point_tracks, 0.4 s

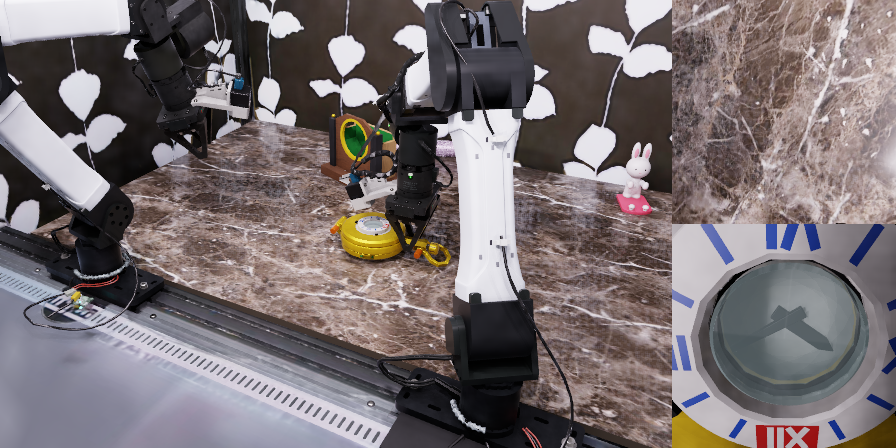R 126 24 984, 0 87 49, 40 -45 80, 36. L -226 -134 1007, 25 71 66, -2 69 -73, 35. Camera 527, -1 -88 -48
0: (416.4, 172.1, 0.925)
1: (406.7, 246.5, 0.961)
2: (416.9, 230.8, 1.006)
10: (172.5, 83.8, 0.928)
11: (200.0, 154.6, 0.988)
12: (205.8, 135.5, 1.027)

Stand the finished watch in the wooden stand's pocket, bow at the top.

0: (416.4, 172.2, 0.926)
1: (409.6, 242.2, 0.974)
2: (414.2, 235.1, 0.994)
10: (172.5, 83.8, 0.928)
11: (199.8, 154.9, 0.987)
12: (205.9, 135.4, 1.028)
